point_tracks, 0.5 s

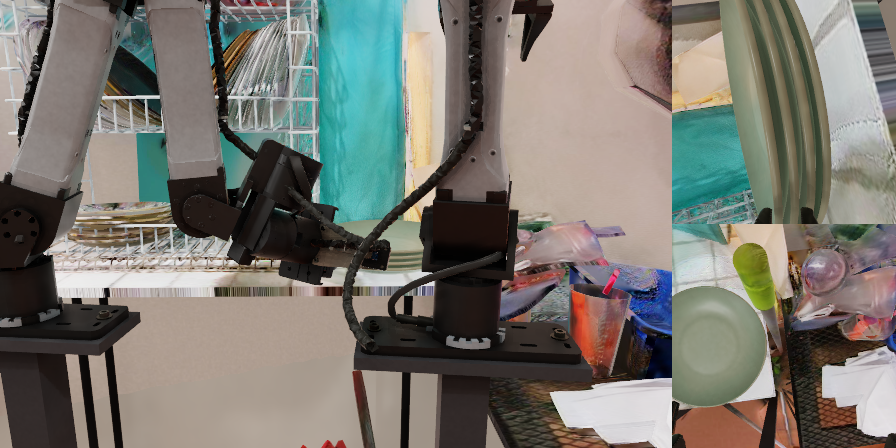R 206 -233 707, 8 77 64, 99 1 -13, 93. L 8 36 728, 53 16 83, -21 98 -5, 15. Camera 240, 0 -98 -21
0: (498.3, -43.6, 0.630)
1: (445.0, 54.3, 0.714)
2: (530.6, 51.5, 0.699)
10: (289.7, 237.9, 0.628)
11: (339.1, 261.7, 0.727)
12: (344.2, 237.5, 0.728)

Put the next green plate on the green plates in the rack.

0: (498.2, -43.6, 0.630)
1: (445.0, 54.2, 0.714)
2: (530.5, 51.5, 0.699)
10: (297.2, 234.5, 0.634)
11: (346.2, 257.9, 0.732)
12: (350.9, 233.4, 0.734)
